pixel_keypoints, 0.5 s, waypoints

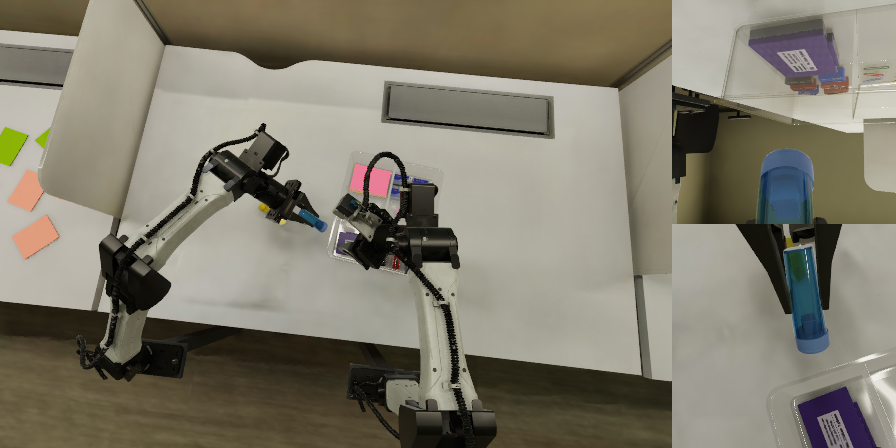R 31 26 701, -64 -3 77, 50 -78 38, 62. L -58 -11 773, 74 50 45, 47 -86 18, 22. Camera 883, 0 -21 -98

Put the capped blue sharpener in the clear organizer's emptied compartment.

R554510488503531498519474481 L430442446481474437474494443
